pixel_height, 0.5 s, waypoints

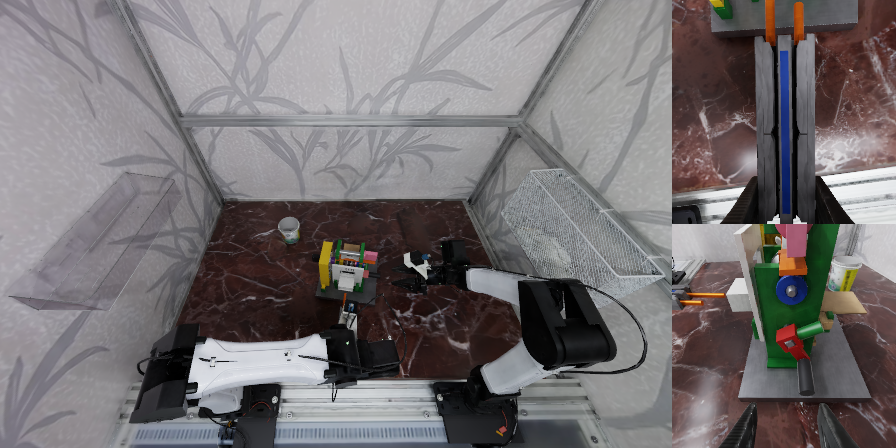R 191 690 359, -93 34 15, 16 0 99, 44. L 16 672 152, 0 92 39, 98 7 -18, 36. Camera 800, 0 77 64, 100 0 0

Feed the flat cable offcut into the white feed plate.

R396276110500500501501 L338346123502500507489
